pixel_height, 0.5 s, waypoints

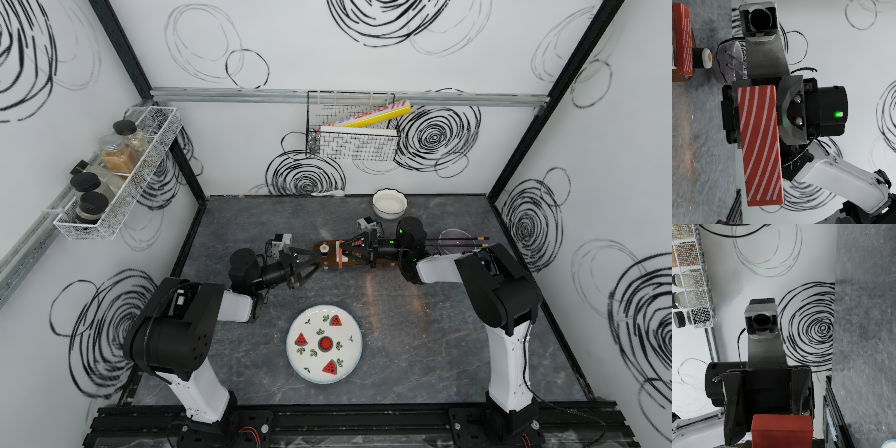R 31 647 451, -100 4 3, 4 100 -7, 24. L -43 631 402, 93 1 37, 1 -100 0, 47. Camera 800, 1 77 64, 100 -1 0

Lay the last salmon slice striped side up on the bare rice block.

R345244170509496504490 L317261168500502499499
